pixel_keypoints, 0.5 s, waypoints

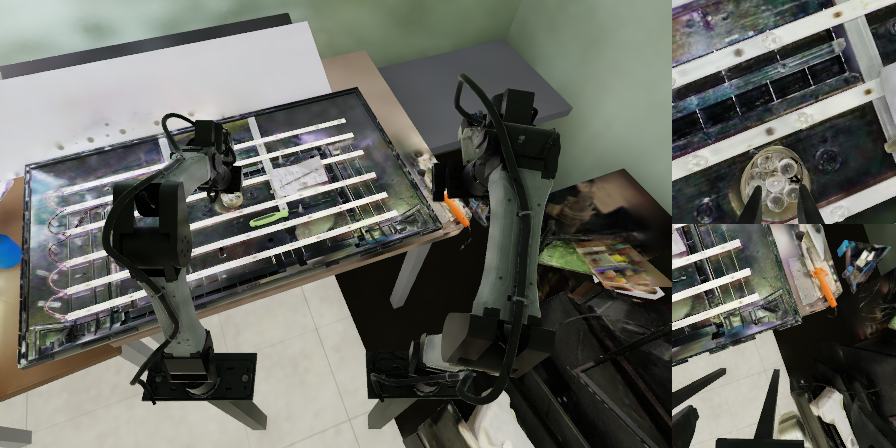R 231 -63 738, -2 12 99, 100 -2 3, 92. L -274 -99 1025, 2 10 99, 100 4 -2, 20. Camera 881, 2 -53 -85

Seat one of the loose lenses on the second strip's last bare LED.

R649426500 L380433504404449503385449503
